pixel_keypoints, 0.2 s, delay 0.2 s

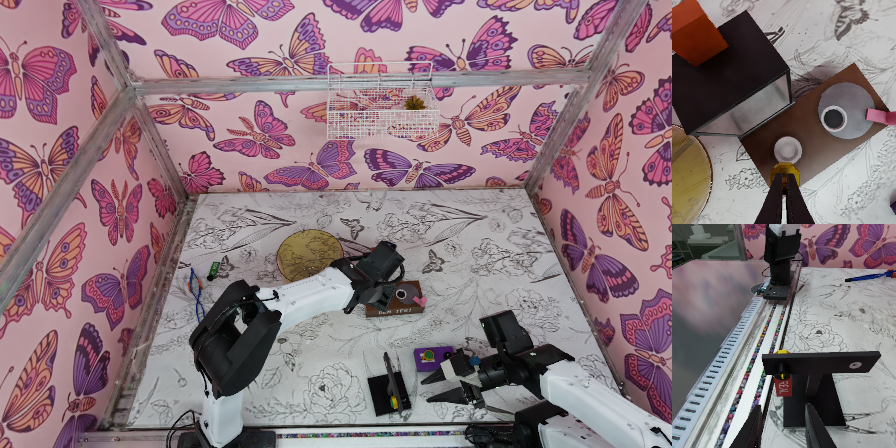R 186 329 721, -92 36 15, -18 -74 64, 29. L 98 164 890, 26 21 94, 87 36 -32, 3. Camera 887, -2 -64 -77

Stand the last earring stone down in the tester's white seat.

R653721500599769497588727503 L536591510547595510541591507
